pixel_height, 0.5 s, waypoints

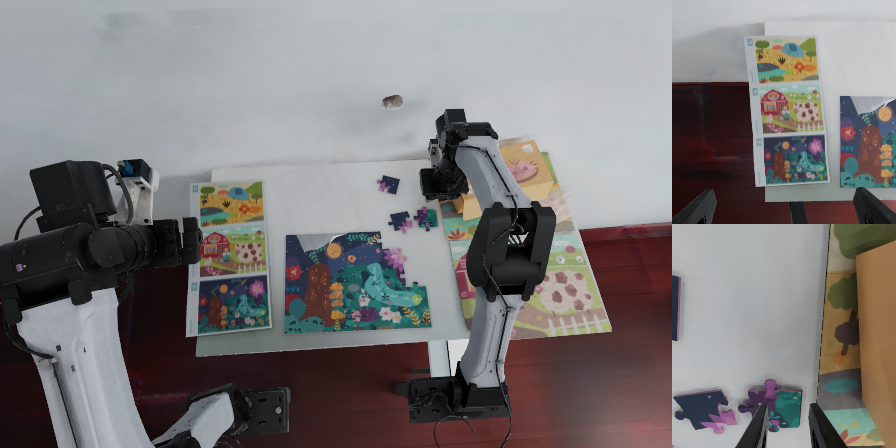R 243 782 410, -1 100 2, 100 1 3, 29. L -269 533 206, -2 89 45, 100 -1 6, 95. Camera 828, 0 92 40, 100 0 0

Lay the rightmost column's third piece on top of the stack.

R416268037496500499499 L168239295
